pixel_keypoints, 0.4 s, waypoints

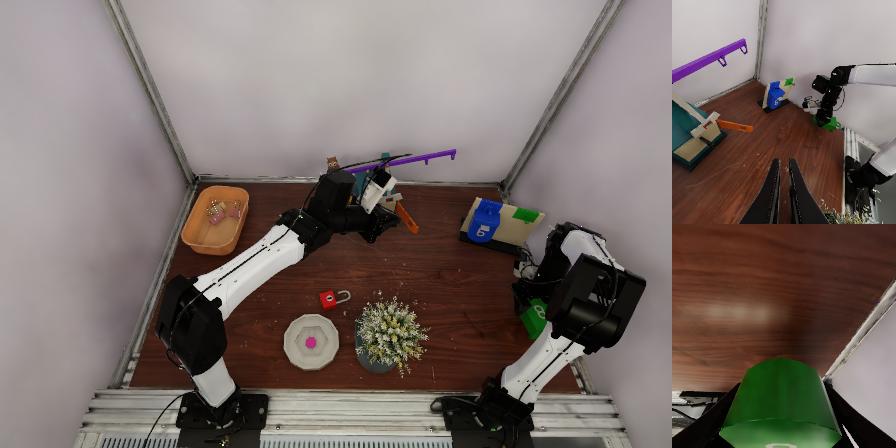R 516 227 899, -1 82 57, 100 -4 6, 70. L 129 -13 767, 86 -2 51, 45 50 -74, 9. Camera 894, 2 -62 -79

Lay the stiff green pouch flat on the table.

R709568457670595502700592498 L512493500560495503554488497
